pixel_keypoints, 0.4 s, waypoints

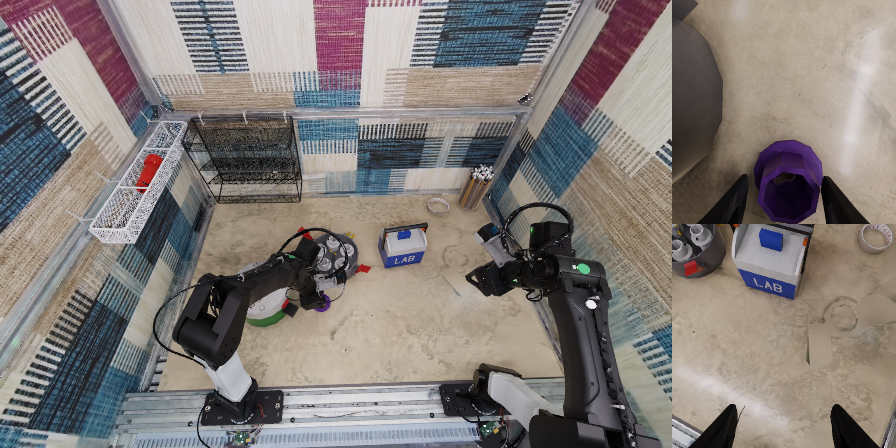R 357 120 721, -25 12 96, 89 -36 28, 66. L -47 228 907, 36 52 77, 20 77 -61, 54. Camera 882, -1 -63 -78

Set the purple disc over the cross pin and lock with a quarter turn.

R685575500629584499657561501 L468590503487626505483597499
